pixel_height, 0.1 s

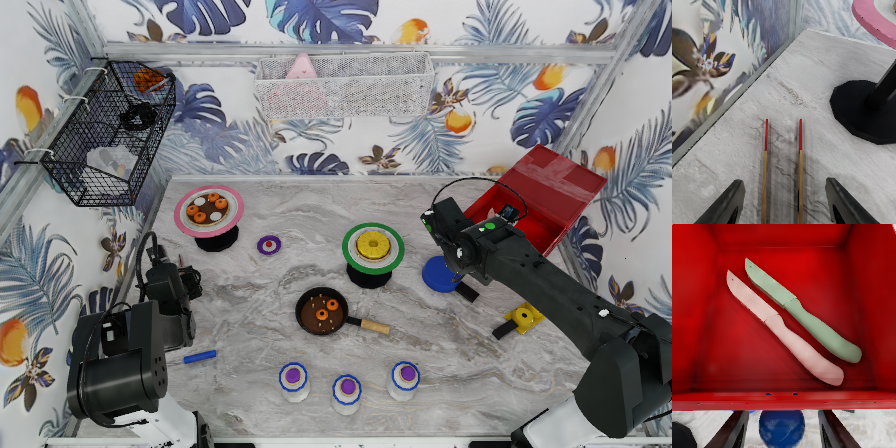R 308 684 463, 51 70 49, 69 1 -73, 51. L -380 814 492, -38 47 80, 90 -3 44, 60. Camera 874, 0 78 62, 100 -1 0

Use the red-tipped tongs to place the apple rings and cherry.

R483257198498500500501 L174276044496501499501
